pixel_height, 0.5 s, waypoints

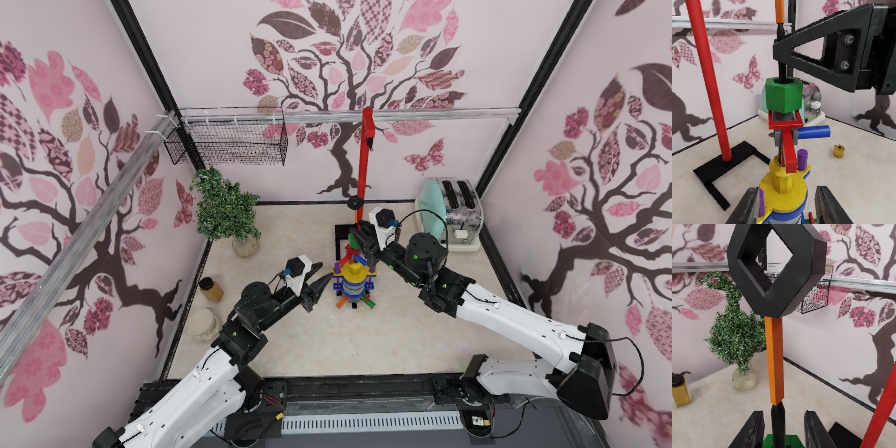R 52 523 427, -69 2 73, 73 -2 69, 25. L -38 597 347, 75 3 66, 66 1 -75, 34. Camera 894, -1 76 65, 100 1 0

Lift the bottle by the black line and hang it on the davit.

R360228375501494505501 L323272297500500500501
